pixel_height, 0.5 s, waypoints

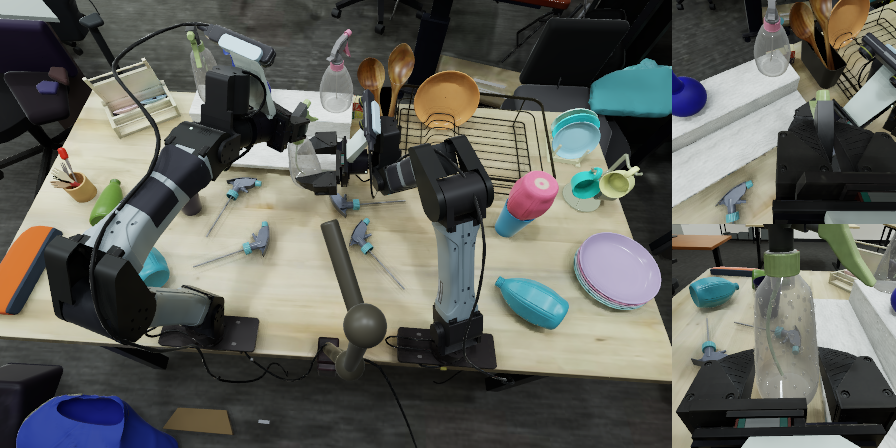R -71 719 566, -100 8 1, 0 -4 100, 70. L -69 574 571, 53 49 69, 81 -5 -58, 16. Camera 849, 1 87 49, 100 -1 0

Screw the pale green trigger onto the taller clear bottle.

R302167120498503498460 L299115278498499501484
